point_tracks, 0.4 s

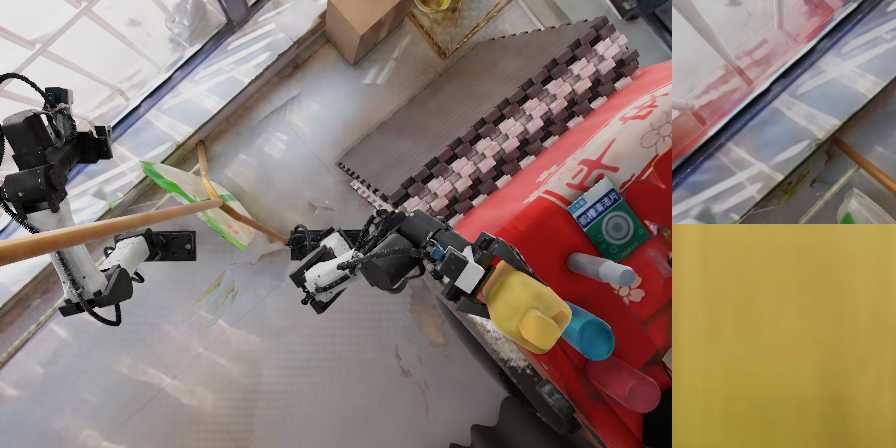R 241 102 692, 69 52 -50, -52 84 16, 62. L -511 -190 1093, -2 -53 84, 100 -1 2, 94. Camera 852, 3 7 -100
0: (449.3, 252.1, 0.752)
1: (542.2, 276.9, 0.686)
2: (505.6, 329.1, 0.699)
10: (59.6, 155.7, 0.992)
11: (112.2, 130.2, 1.094)
12: (55.7, 130.5, 1.092)

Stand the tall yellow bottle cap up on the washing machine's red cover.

0: (469.4, 242.6, 0.763)
1: (557.0, 270.3, 0.698)
2: (541.1, 298.1, 0.701)
10: (59.6, 155.7, 0.991)
11: (112.4, 130.2, 1.094)
12: (55.6, 130.4, 1.092)
